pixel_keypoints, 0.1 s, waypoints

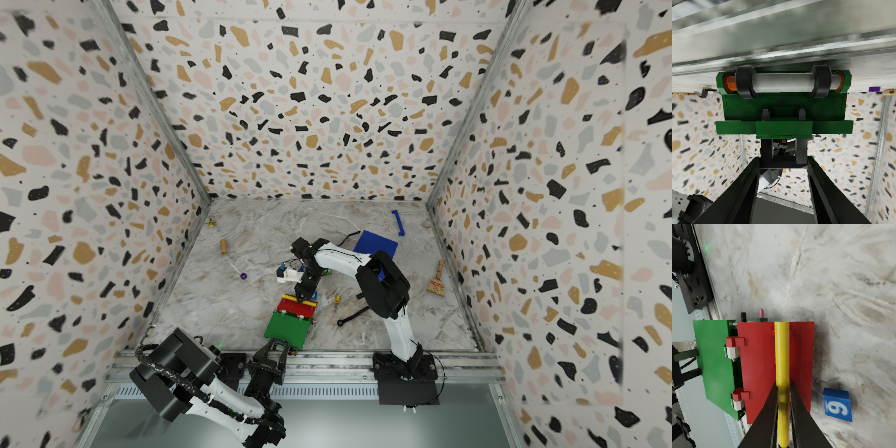R -128 269 834, -40 82 41, 21 -35 91, 12. L -172 365 709, 23 -51 83, -97 -22 14, 47. Camera 872, 4 -64 -76

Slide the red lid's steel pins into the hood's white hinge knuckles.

R477574537464617515465613504 L424743500439678497446680506
